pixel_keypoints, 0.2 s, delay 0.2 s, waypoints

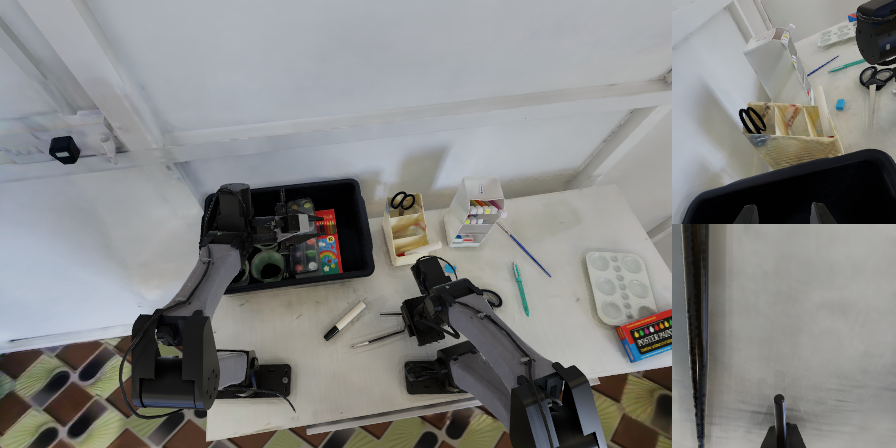R 175 254 866, -23 50 83, 28 86 -43, 4. L -38 6 783, 96 -7 26, 10 99 -11, 29. Camera 900, -2 -49 -87

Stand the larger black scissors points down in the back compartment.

R595639499570651501577674492 L427511500484523500482485500
